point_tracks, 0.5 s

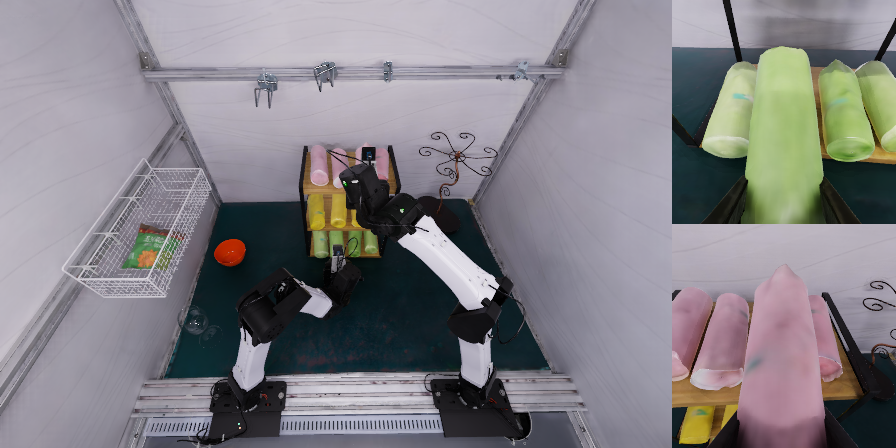R 80 -106 724, 5 -48 88, 100 2 -5, 45. L 7 131 965, -4 -50 87, 100 -4 2, 42. Camera 892, -1 -65 -76
0: (368.0, 202.5, 0.618)
1: (353.7, 184.0, 0.725)
2: (378.1, 184.1, 0.722)
10: (339.6, 284.0, 0.861)
11: (346.6, 260.3, 0.966)
12: (329.2, 261.1, 0.965)

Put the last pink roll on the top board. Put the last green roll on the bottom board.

0: (363.5, 191.3, 0.682)
1: (356.9, 175.7, 0.787)
2: (363.8, 175.7, 0.787)
10: (339.5, 269.8, 0.908)
11: (340.9, 249.0, 1.012)
12: (335.6, 249.1, 1.012)
